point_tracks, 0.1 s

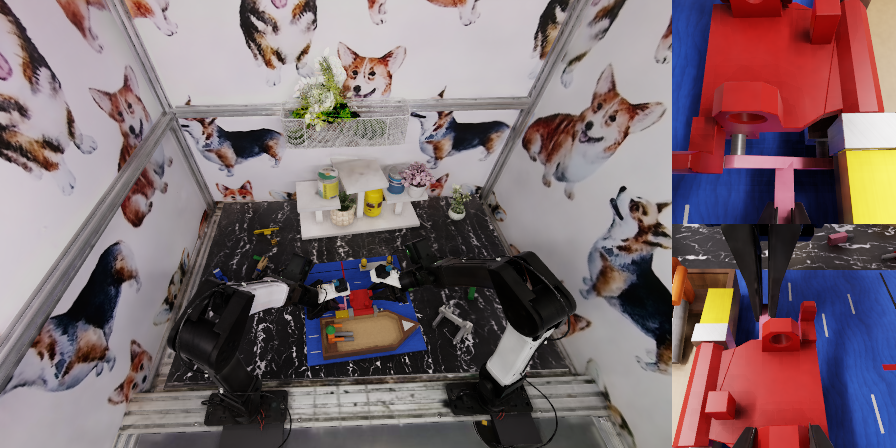R 112 207 866, -85 39 34, -10 -77 64, 24. L -2 248 874, 71 40 58, 12 74 -66, 8. Camera 863, -2 -66 -75
0: (410.7, 279.8, 0.825)
1: (374.5, 299.7, 0.853)
2: (371.9, 286.3, 0.880)
10: (304.7, 295.8, 0.804)
11: (335.8, 310.3, 0.864)
12: (334.7, 301.6, 0.883)

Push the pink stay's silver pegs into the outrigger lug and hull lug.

0: (410.8, 279.8, 0.825)
1: (373.8, 296.0, 0.860)
2: (372.6, 289.9, 0.873)
10: (307.4, 294.4, 0.803)
11: (338.8, 307.7, 0.864)
12: (338.0, 301.6, 0.878)
